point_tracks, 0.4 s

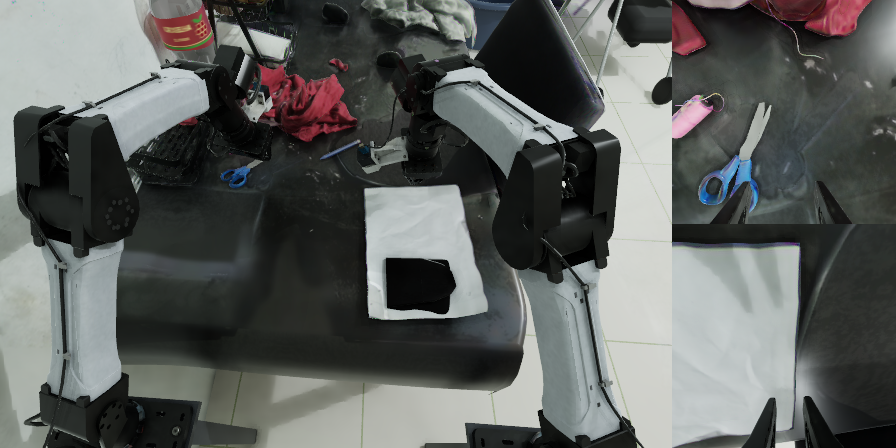R 159 -98 703, 7 42 91, -1 -91 42, 22. L -170 -153 753, 14 25 96, 95 26 -20, 45. Camera 615, -3 -53 -84
0: (423.7, 137.6, 0.595)
1: (415.1, 184.4, 0.695)
2: (413.0, 167.1, 0.712)
10: (235.0, 125.3, 0.638)
11: (271.5, 157.2, 0.747)
12: (244.5, 150.7, 0.760)

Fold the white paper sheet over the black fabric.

0: (419.1, 146.6, 0.631)
1: (414.8, 191.0, 0.728)
2: (412.6, 174.4, 0.747)
10: (235.0, 125.3, 0.638)
11: (271.6, 157.2, 0.747)
12: (244.4, 150.7, 0.760)
